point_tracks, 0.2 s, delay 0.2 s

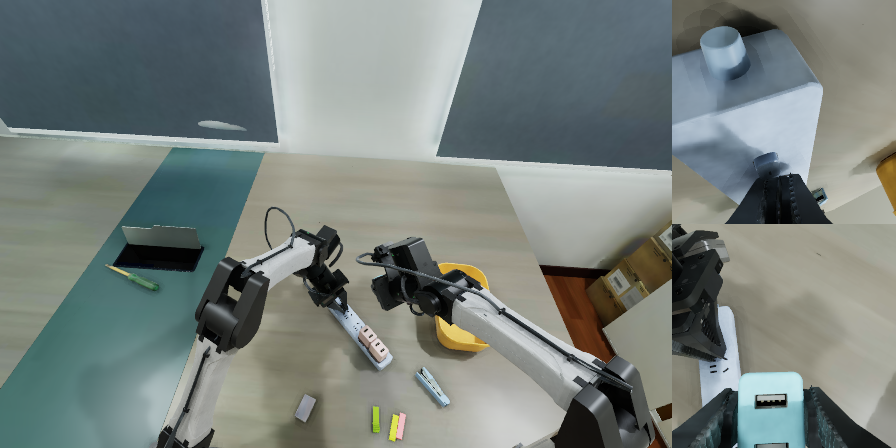R 109 146 779, -32 12 94, 89 -31 34, 27. L 20 225 883, 49 75 44, 80 -59 12, 0. Camera 838, 3 -69 -73
0: (408.2, 288.4, 0.667)
1: (373.4, 289.0, 0.771)
2: (389.8, 281.6, 0.787)
10: (320.7, 277.1, 0.830)
11: (346.3, 305.2, 0.884)
12: (340.3, 309.8, 0.881)

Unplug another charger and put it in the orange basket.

0: (470.1, 270.3, 0.728)
1: (446.7, 274.2, 0.845)
2: (454.4, 274.5, 0.846)
10: (318.2, 281.8, 0.843)
11: (339.8, 310.7, 0.900)
12: (333.8, 314.9, 0.896)
